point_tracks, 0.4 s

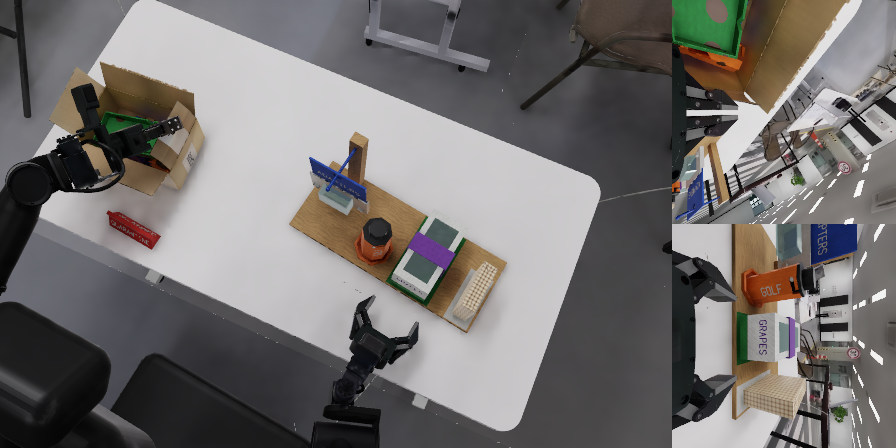R 121 172 1305, 51 -70 50, 85 51 -16, 93. L -328 -200 1298, 70 -42 57, 64 1 -77, 7. Camera 1340, 0 -31 -95
0: (366.8, 356.5, 1.244)
1: (372.0, 294.3, 1.314)
2: (420.2, 324.1, 1.295)
10: (119.7, 145.4, 1.229)
11: (176.2, 123.9, 1.288)
12: (170.3, 125.4, 1.308)

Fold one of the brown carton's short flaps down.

0: (366.8, 356.3, 1.244)
1: (371.9, 294.1, 1.314)
2: (420.3, 324.1, 1.296)
10: (109.5, 139.4, 1.241)
11: (165.7, 122.1, 1.308)
12: (159.1, 122.9, 1.326)
